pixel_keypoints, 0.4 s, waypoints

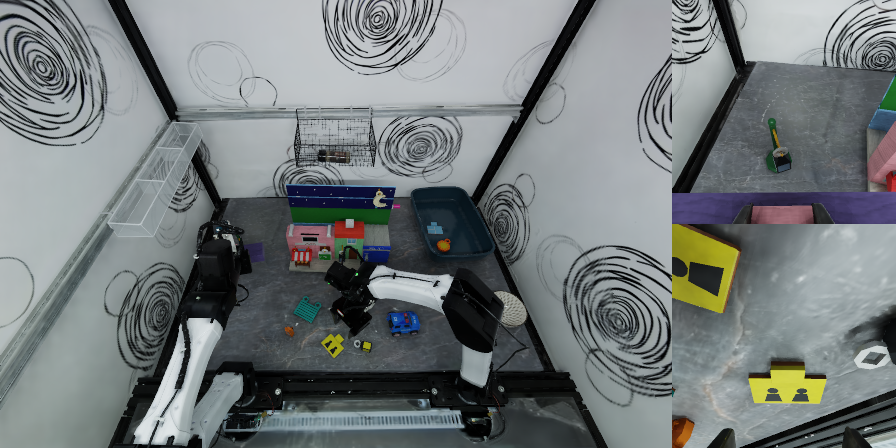R 25 309 817, -24 78 58, 68 56 -47, 55. L -284 69 758, -22 -39 90, 97 -14 18, 28. Camera 890, 0 -64 -77

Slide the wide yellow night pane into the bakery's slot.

R516633542498655535512679542 L392572500402536497394538503
